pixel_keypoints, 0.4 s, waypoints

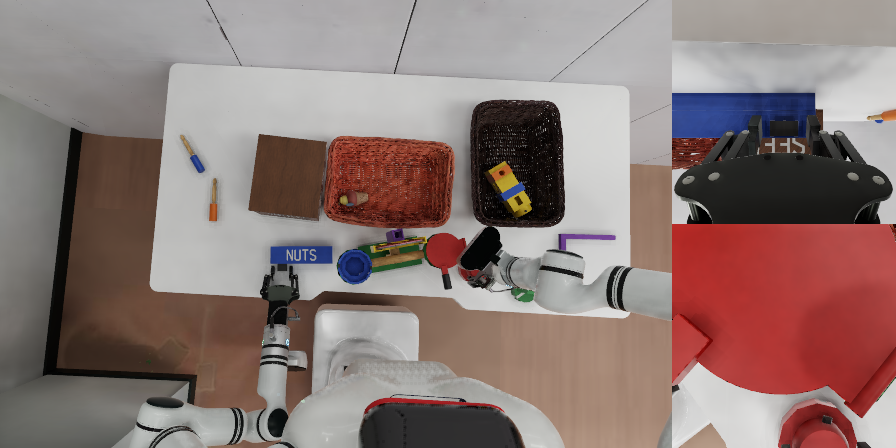R 343 106 895, 1 8 100, 62 -78 6, 58. L -130 118 913, 0 -82 57, -100 0 1, 37. Camera 955, -1 -8 -100

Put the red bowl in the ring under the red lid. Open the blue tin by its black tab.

R662570519630588516651546517 L442643503437571502457571502
